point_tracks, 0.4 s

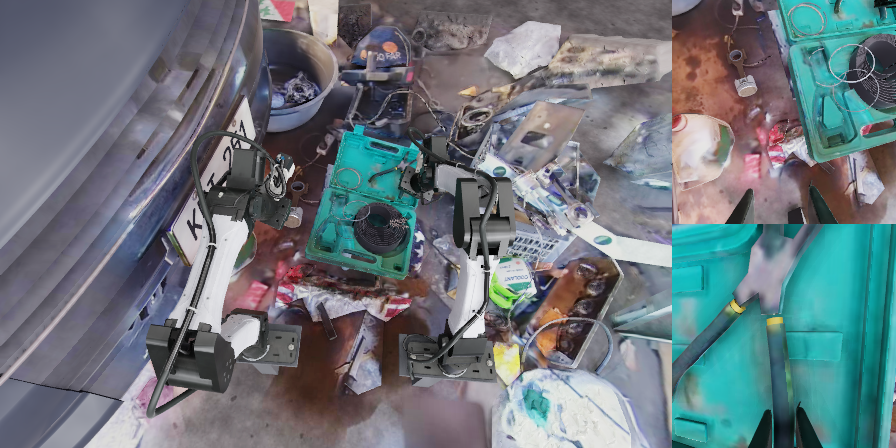R 201 -107 1148, -30 6 95, 89 39 25, 13. L -127 -37 877, 24 -2 97, 90 38 -21, 31. Camera 1276, 1 -49 -87
0: (424.8, 181.3, 1.034)
1: (399.2, 185.6, 1.144)
2: (408.6, 190.2, 1.153)
10: (256.5, 206.1, 0.760)
11: (289.6, 211.7, 0.871)
12: (270.0, 203.3, 0.882)

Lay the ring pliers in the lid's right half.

0: (424.5, 181.8, 1.035)
1: (397.3, 185.6, 1.143)
2: (410.3, 192.0, 1.155)
10: (256.5, 206.2, 0.760)
11: (289.7, 211.8, 0.871)
12: (269.8, 203.2, 0.882)
